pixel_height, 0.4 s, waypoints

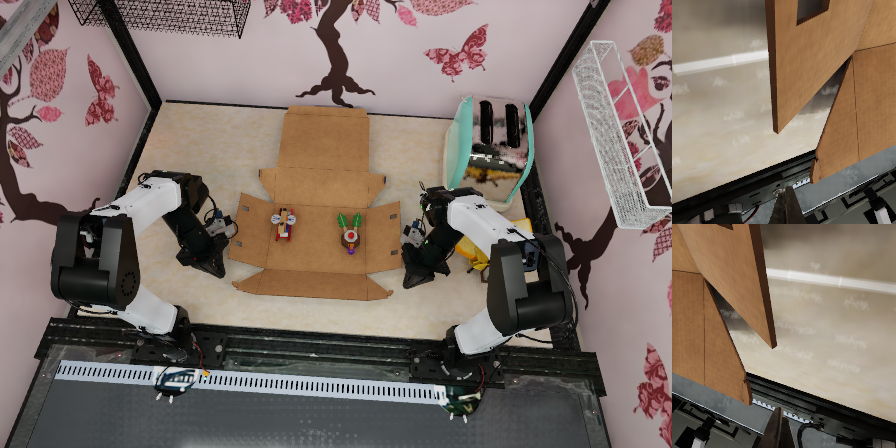R 176 843 330, -40 85 -34, 91 41 -2, 0. L -249 843 352, 35 86 -38, 91 -41 -8, 0. Camera 915, 2 87 50, 100 -2 0

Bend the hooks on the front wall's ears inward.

R404290059491501499500 L222280062491500501500
